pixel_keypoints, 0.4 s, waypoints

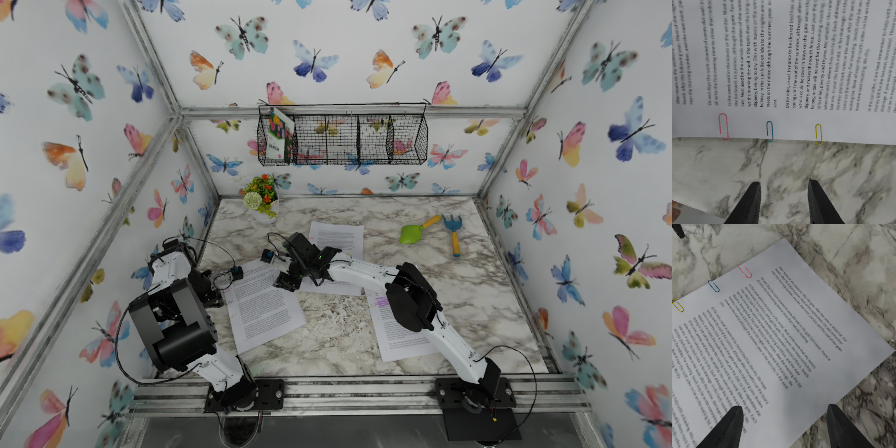R -184 171 918, -69 33 64, 20 -77 61, 60. L -360 229 858, 15 57 81, 45 69 -57, 34. Camera 890, 0 -63 -78

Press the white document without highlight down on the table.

R465568509440598509446569503 L361589500385625497381599503
